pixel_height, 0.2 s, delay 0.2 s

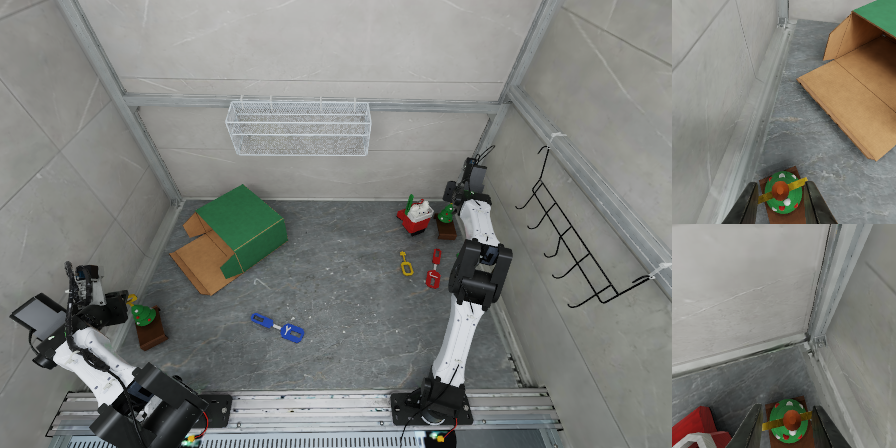R 435 696 751, 22 57 79, 96 2 -29, 33. L -534 691 340, -18 57 80, 98 1 21, 33. Camera 876, 2 76 65, 100 -2 0

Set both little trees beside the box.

R455192169499501500499 L120295177501500499499
